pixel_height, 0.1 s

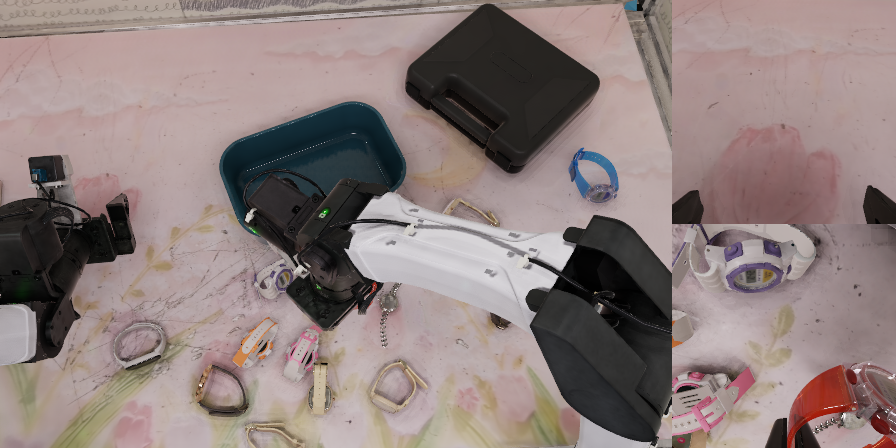R -15 748 248, -5 100 6, 69 -1 72, 4. L -351 752 380, -7 52 85, 100 -1 9, 89. Camera 813, -2 91 42, 100 2 0

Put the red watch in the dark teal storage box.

R325274101504499506496
